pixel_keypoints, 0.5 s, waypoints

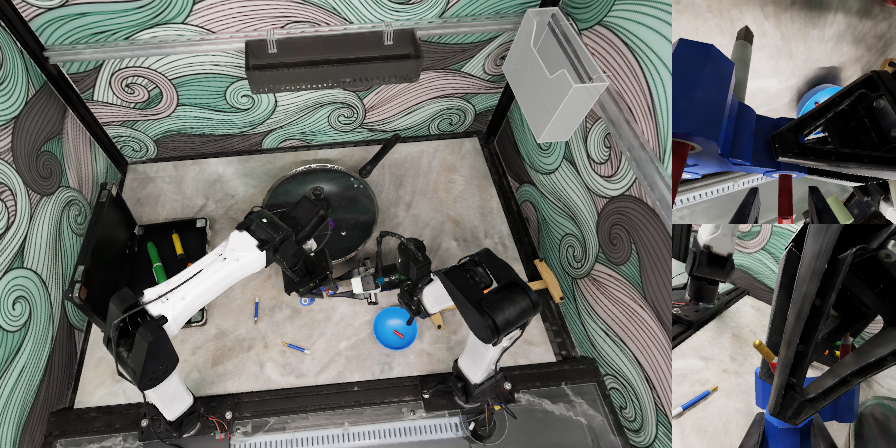R -6 139 877, -98 18 -2, -18 -98 12, 24. L -20 139 845, 46 56 69, 87 -46 -21, 28. Camera 968, -3 -52 -86

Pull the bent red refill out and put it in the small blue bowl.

R551580500498602501496588498 L461555498499591498482604497
